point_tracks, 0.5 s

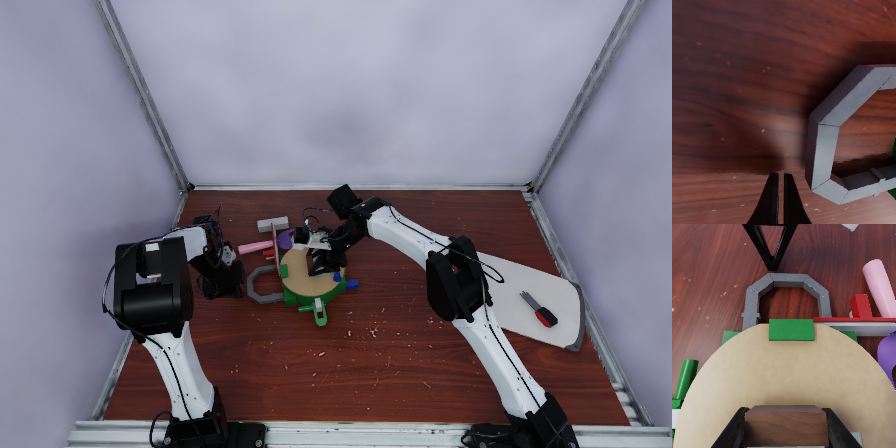R -62 103 957, -69 57 45, -19 -74 65, 46. L -251 180 965, 27 60 76, 94 -32 -8, 5. Camera 862, -2 -66 -75
0: (344.2, 238.0, 0.903)
1: (313.6, 274.7, 0.935)
2: (309.7, 254.0, 0.978)
10: (215.0, 270.6, 0.874)
11: (243.4, 292.3, 0.964)
12: (234.3, 295.4, 0.966)

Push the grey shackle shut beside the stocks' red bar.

0: (344.4, 238.1, 0.903)
1: (313.0, 267.8, 0.951)
2: (311.8, 261.6, 0.964)
10: (220.2, 269.3, 0.878)
11: (248.2, 291.3, 0.968)
12: (239.6, 294.2, 0.970)
